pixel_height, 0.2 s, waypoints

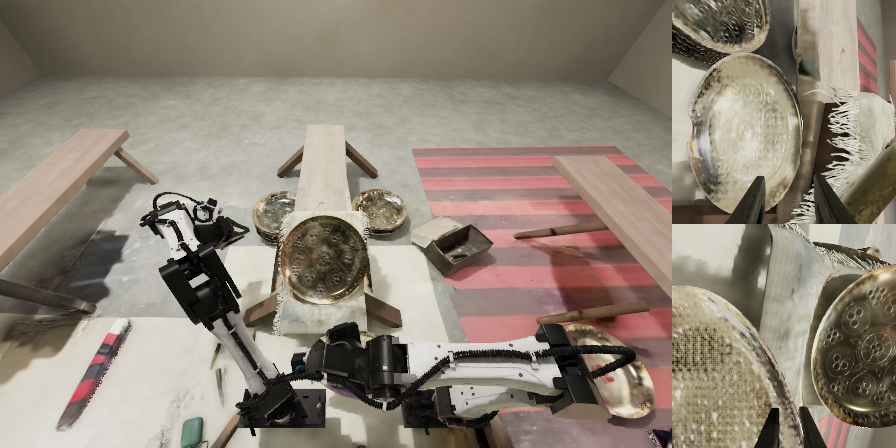R 2 644 213, -30 73 62, -18 -68 71, 12. L -280 633 513, 64 56 52, 65 -76 2, 31. Camera 949, 1 75 66, 100 -1 0

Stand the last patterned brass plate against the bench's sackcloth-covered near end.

R333328315507512513488 L243233317500500500499
